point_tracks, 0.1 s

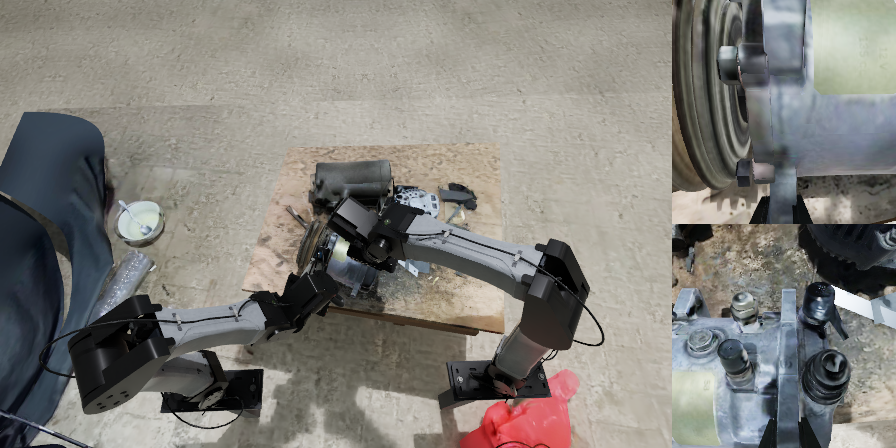R 77 65 844, -1 16 99, 93 36 -5, 12. L -41 130 884, 23 -25 94, 92 36 -13, 13. Camera 901, 0 -51 -86
0: (376.9, 247.8, 0.725)
1: (363.9, 250.5, 0.844)
2: (377.5, 255.8, 0.843)
10: (301.9, 302.6, 0.771)
11: (324.7, 282.2, 0.882)
12: (311.9, 276.9, 0.886)

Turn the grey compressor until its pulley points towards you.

0: (383.5, 238.1, 0.714)
1: (367.2, 240.6, 0.832)
2: (376.0, 242.6, 0.834)
10: (310.0, 314.2, 0.766)
11: (325.1, 292.3, 0.881)
12: (316.8, 290.3, 0.883)
